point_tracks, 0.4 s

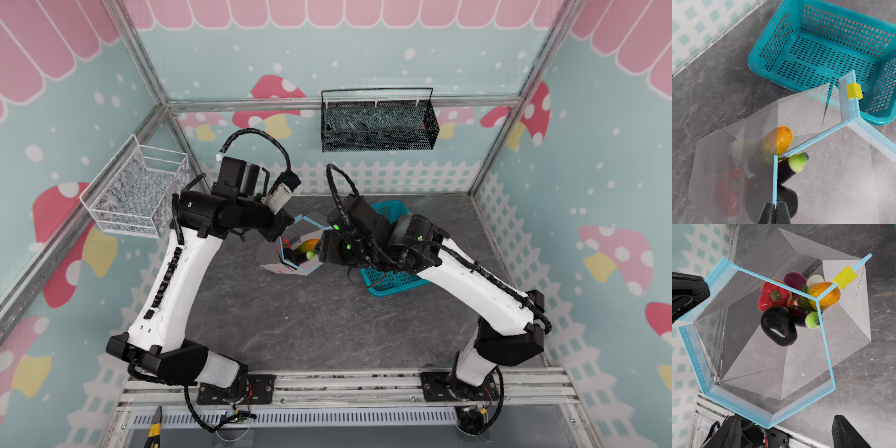R -15 58 628, -50 9 86, 86 21 48, 53. L -114 -8 675, 49 8 87, 68 60 -43, 1. Camera 876, 0 -63 -77
0: (359.8, 249.3, 0.524)
1: (315.2, 247.0, 0.610)
2: (342.9, 252.2, 0.645)
10: (252.6, 215.4, 0.570)
11: (292.0, 223.2, 0.670)
12: (286.9, 218.2, 0.679)

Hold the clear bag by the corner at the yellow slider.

0: (403.3, 226.9, 0.551)
1: (350.1, 240.8, 0.611)
2: (366.4, 251.2, 0.640)
10: (254.3, 215.7, 0.571)
11: (293.0, 222.5, 0.672)
12: (287.9, 217.8, 0.680)
